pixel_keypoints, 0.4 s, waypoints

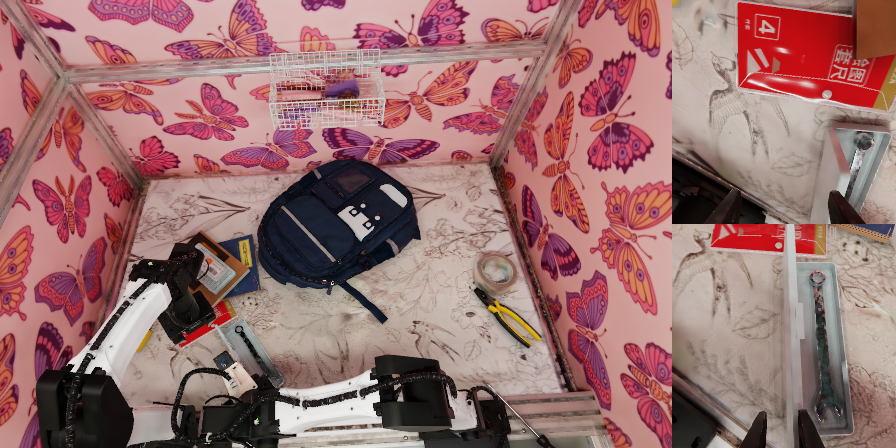R -194 349 848, -34 -1 94, 80 -52 29, 21. L -322 242 895, -5 61 79, 77 -48 42, 54. Camera 983, -3 -54 -84

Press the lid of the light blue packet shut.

R413745546400719542408710535 L315627497353648495312667507
